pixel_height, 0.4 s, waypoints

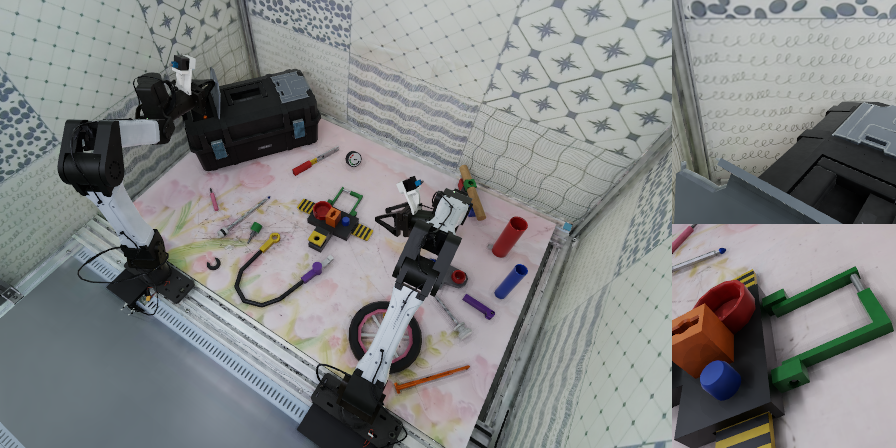R 134 900 614, -85 35 40, 53 46 71, 57. L -356 715 938, 56 9 82, 83 1 -56, 0. Camera 964, 0 84 55, 100 0 0

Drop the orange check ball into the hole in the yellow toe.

R385215065500500500501 L200092249491496500500
